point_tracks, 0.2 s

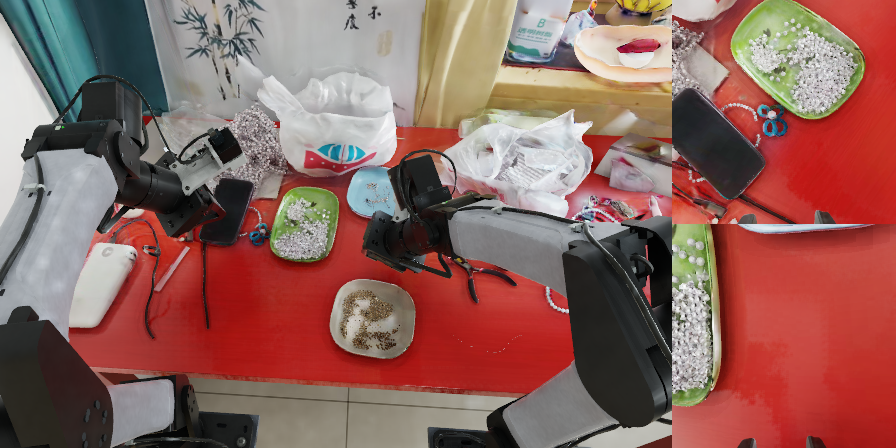R 65 45 762, -38 20 90, 87 41 27, 24. L -182 -26 657, 40 15 90, 55 74 -37, 29. Camera 699, 0 -60 -80
0: (410.8, 238.3, 0.653)
1: (362.7, 245.2, 0.756)
2: (384.4, 255.4, 0.768)
10: (149.3, 187.9, 0.548)
11: (220.4, 218.5, 0.647)
12: (205.6, 194.5, 0.666)

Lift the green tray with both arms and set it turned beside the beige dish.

0: (396.2, 218.1, 0.660)
1: (354.2, 217.3, 0.768)
2: (376.0, 228.0, 0.780)
10: (159.7, 191.7, 0.562)
11: (231.2, 222.7, 0.656)
12: (220.7, 196.8, 0.675)
